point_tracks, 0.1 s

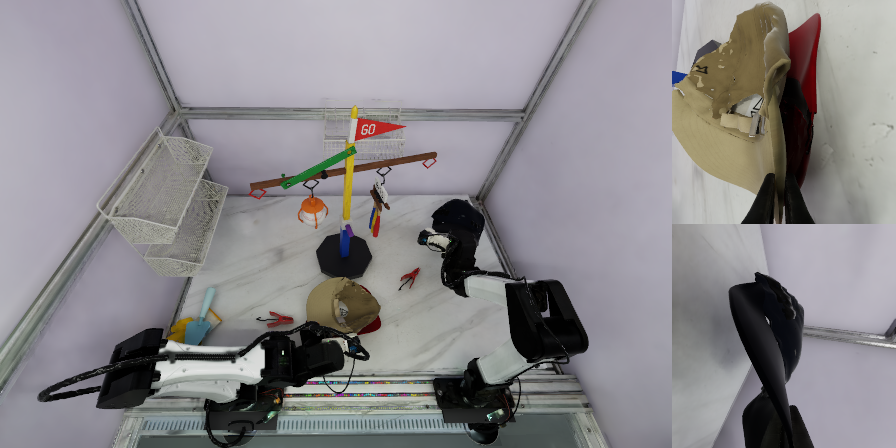R 400 31 935, 37 -49 79, 10 -82 -56, 4. L -22 304 779, 34 -5 94, 20 98 -1, 9. Camera 885, 1 -64 -77
0: (456.3, 254.5, 0.840)
1: (456.2, 236.5, 0.941)
2: (458.6, 230.6, 0.928)
10: (309.4, 356.4, 0.666)
11: (329.0, 340.0, 0.778)
12: (326.9, 329.7, 0.779)

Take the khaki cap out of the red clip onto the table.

0: (456.2, 254.5, 0.840)
1: (456.4, 236.0, 0.940)
2: (458.4, 231.1, 0.929)
10: (309.8, 356.7, 0.665)
11: (329.5, 339.1, 0.777)
12: (328.1, 331.9, 0.778)
